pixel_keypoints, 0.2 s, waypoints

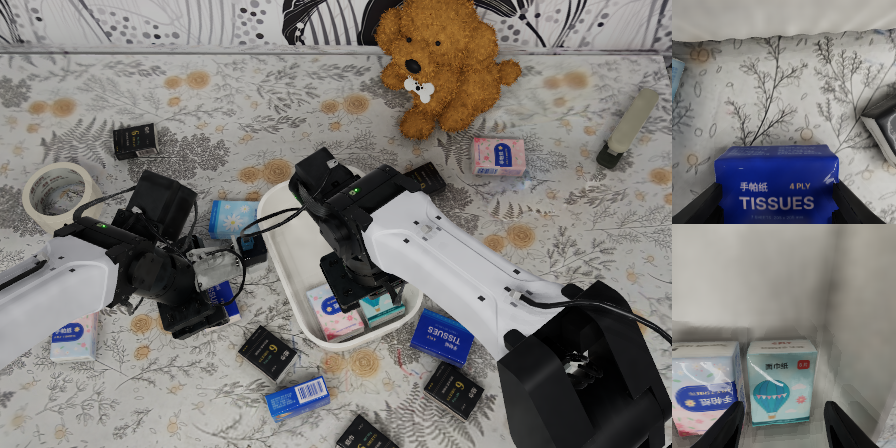R 49 75 800, 11 34 93, 90 -43 5, 58. L -162 95 828, 32 29 90, 35 85 -40, 65. Camera 808, -1 -44 -90

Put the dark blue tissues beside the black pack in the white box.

R560535405527595420580548427 L323568467381642473366570469
